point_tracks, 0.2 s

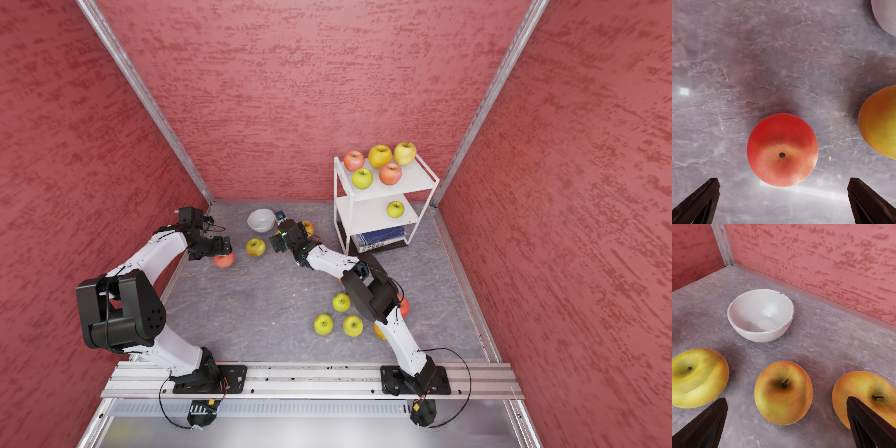R -207 33 861, -49 -28 83, 82 -46 33, 91. L -453 105 815, -8 32 95, 98 -14 13, 90. Camera 799, 1 -64 -77
0: (294.2, 242.6, 0.761)
1: (271.7, 238.8, 0.842)
2: (296.6, 225.8, 0.879)
10: (200.7, 244.5, 0.702)
11: (232.2, 249.4, 0.822)
12: (201.7, 253.9, 0.808)

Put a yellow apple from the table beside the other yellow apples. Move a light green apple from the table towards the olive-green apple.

0: (295.8, 245.4, 0.752)
1: (273.7, 242.6, 0.836)
2: (298.9, 229.2, 0.872)
10: (197.7, 244.7, 0.683)
11: (230.6, 250.6, 0.802)
12: (198.9, 255.6, 0.788)
